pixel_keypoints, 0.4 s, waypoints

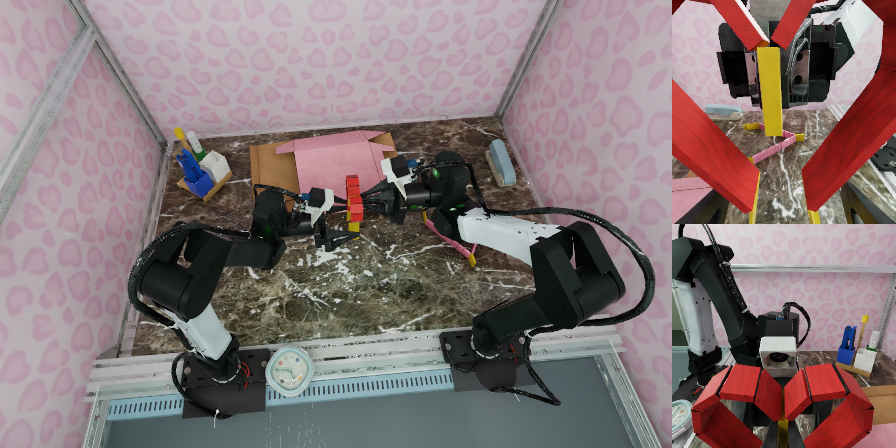R 48 -49 742, -100 9 -3, -9 -85 52, 5. L 38 -10 799, 100 -7 1, 6 86 -51, 75. Camera 869, -3 -52 -85

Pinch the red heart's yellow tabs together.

R579458500524471502522460498 L465500500520519503516470498
